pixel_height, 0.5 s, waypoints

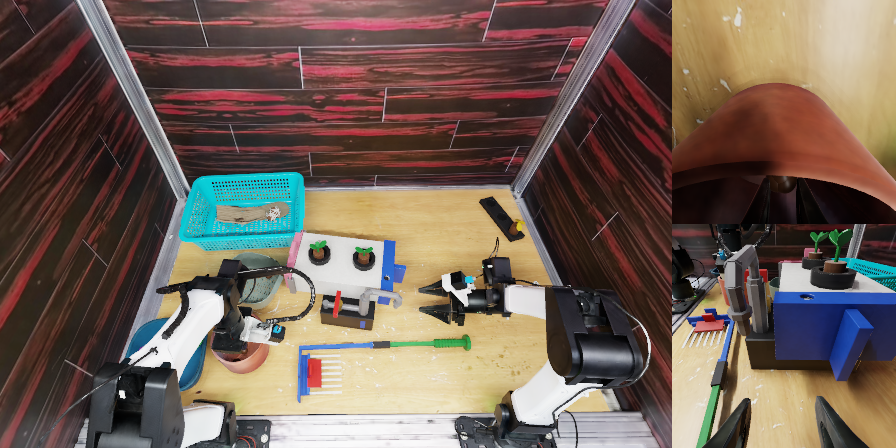R 208 784 394, -97 20 13, 13 0 99, 45. L -236 822 305, -1 100 -1, -9 -1 -100, 20. Camera 882, -1 78 63, 100 1 0

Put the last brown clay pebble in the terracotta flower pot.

R424300098500500500501 L242342053502501500511
